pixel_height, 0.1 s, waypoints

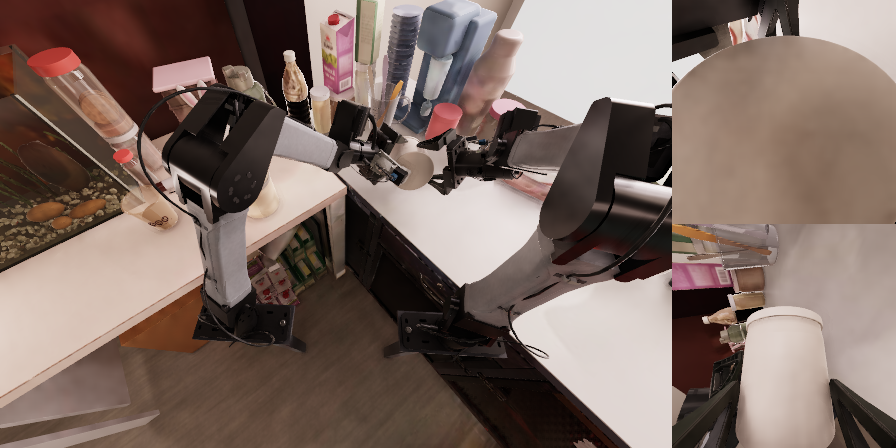R 211 443 446, -68 48 55, 32 87 -37, 92. L 143 455 481, 80 47 36, -37 87 -32, 92. Camera 563, -2 86 52, 100 3 0

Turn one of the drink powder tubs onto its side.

R419170116526483511491 L399159108527504497490
